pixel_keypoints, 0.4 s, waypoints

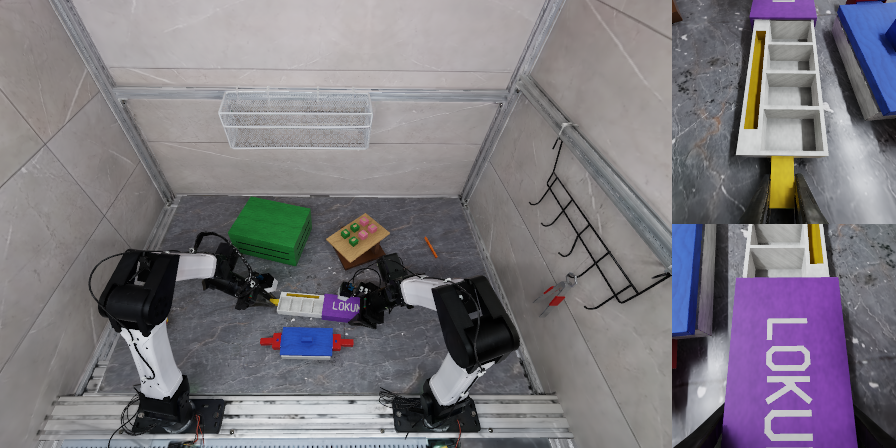R 53 253 917, -65 43 62, 11 -76 64, 70. L -193 230 932, 76 48 43, -12 76 -64, 15. Camera 877, 1 -65 -76

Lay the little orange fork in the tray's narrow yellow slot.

R548611501517656493520603508 L400591500433627493438602508
